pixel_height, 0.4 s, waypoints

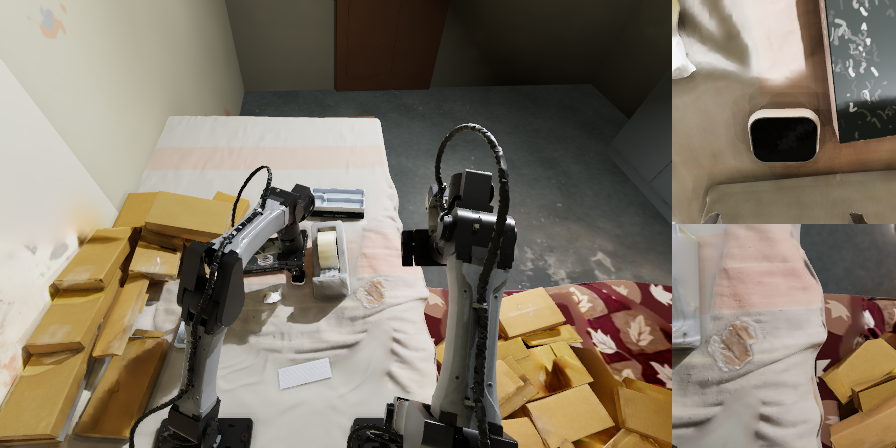R 192 539 370, 1 87 49, 100 -2 1, 93. L -99 771 487, 7 100 -1, 7 1 100, 56. Camera 849, 1 78 63, 100 -1 0

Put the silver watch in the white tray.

R430252310 L298275018501500500501
